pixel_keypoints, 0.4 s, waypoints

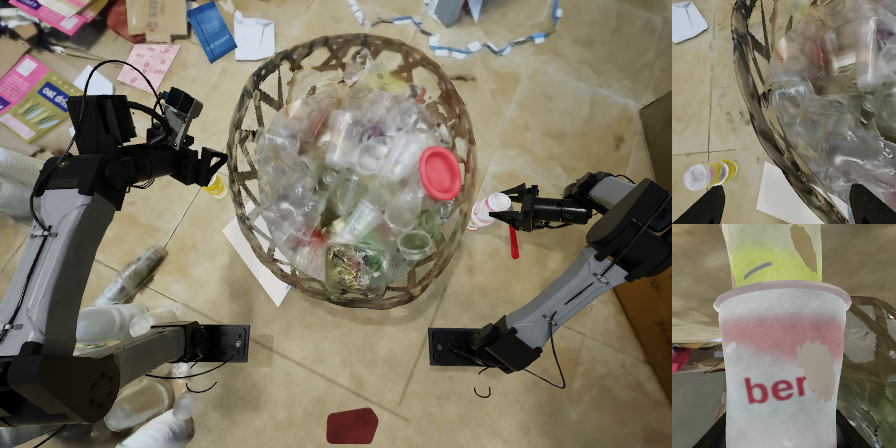R 425 -50 848, -81 -13 57, -35 89 -30, 56. L -253 -144 621, 39 -35 85, 86 46 -21, 82. Camera 964, -1 -25 -97

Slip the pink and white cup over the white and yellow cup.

R709482512660458510654491514 L317406500392407499350373501
